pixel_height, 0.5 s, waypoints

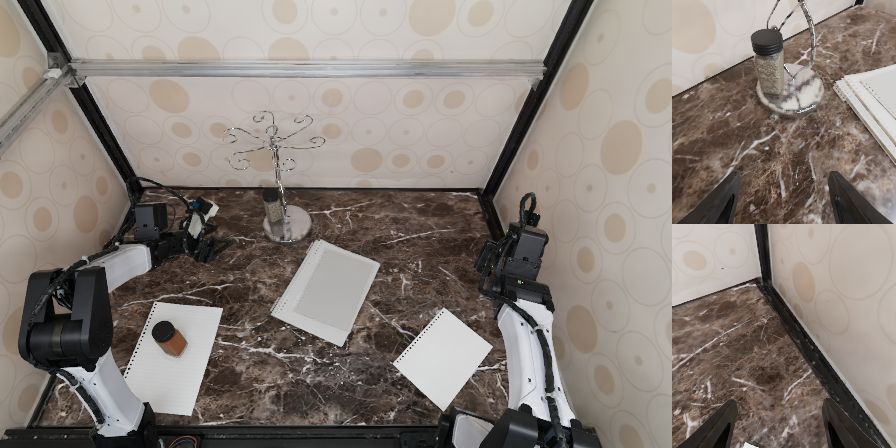R 378 664 462, 38 60 71, 88 0 -48, 65. L -288 763 590, 61 52 60, 71 -3 -70, 68. Camera 886, 1 77 64, 100 -1 0

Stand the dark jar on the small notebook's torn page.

R505257222500500500501 L244218094501500502499
